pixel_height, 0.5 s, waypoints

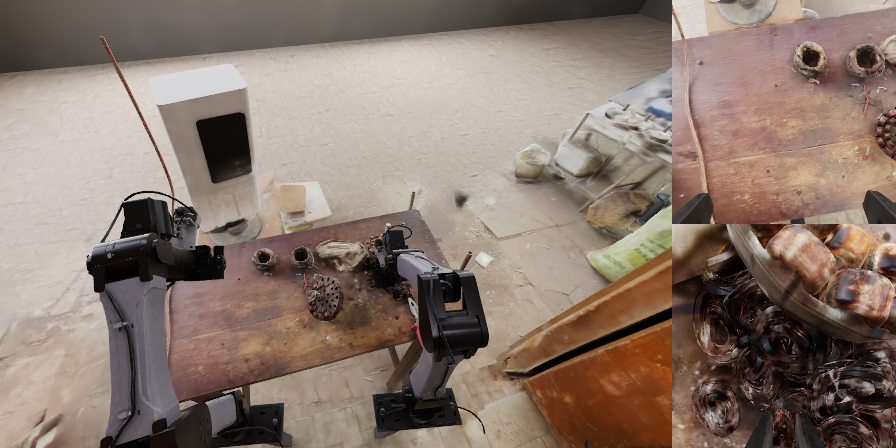R 156 840 459, -6 95 31, 96 -3 26, 16. L -302 545 333, -4 87 49, 100 0 8, 92. Camera 873, 0 77 64, 100 1 0

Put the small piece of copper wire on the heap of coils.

R384277035502501504496
